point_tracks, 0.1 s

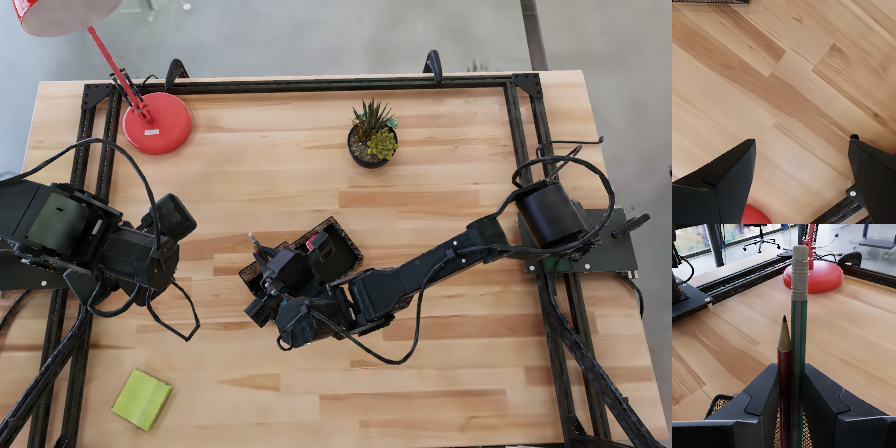R -123 52 759, -72 -48 50, 66 -69 29, 11. L -281 46 705, 8 16 98, -78 62 -4, 48. Camera 869, 1 -31 -95
0: (312.1, 295.3, 0.699)
1: (255.5, 261.5, 0.754)
2: (268.6, 248.3, 0.763)
10: (111.4, 244.8, 0.587)
11: (137.2, 267.2, 0.704)
12: (172.5, 239.8, 0.706)

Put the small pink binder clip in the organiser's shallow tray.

0: (311.2, 295.4, 0.701)
1: (257.5, 259.5, 0.759)
2: (266.0, 251.0, 0.764)
10: (111.3, 244.7, 0.587)
11: (136.9, 267.4, 0.703)
12: (172.8, 239.5, 0.706)
